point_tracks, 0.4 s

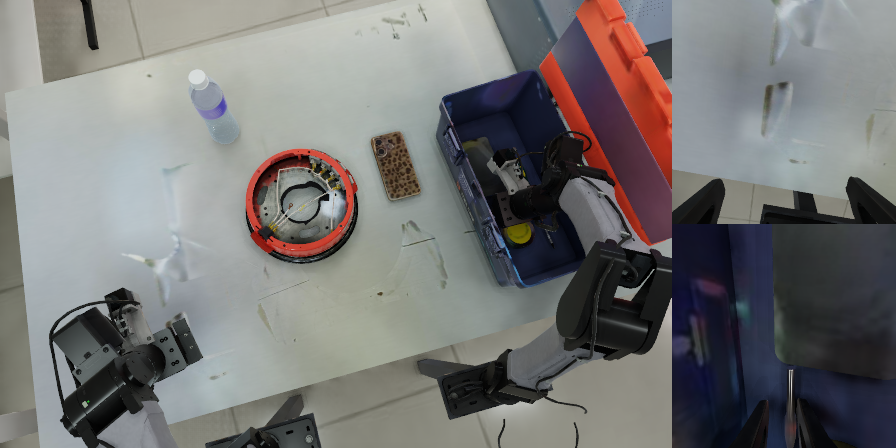R 326 -23 964, -33 15 93, 91 -21 36, 22. L -285 205 760, -10 3 99, 89 -44 11, 89. Camera 949, 0 -25 -97
0: (534.3, 202.0, 0.853)
1: (484.1, 215.2, 0.957)
2: (500.2, 211.2, 0.972)
10: (139.0, 369.3, 0.641)
11: (193.3, 333.5, 0.766)
12: (131.2, 364.3, 0.754)

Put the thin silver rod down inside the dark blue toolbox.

0: (548.5, 192.3, 0.801)
1: (493.8, 207.1, 0.905)
2: (510.9, 202.7, 0.920)
10: (139.1, 369.4, 0.641)
11: (193.5, 333.4, 0.766)
12: (130.9, 364.5, 0.754)
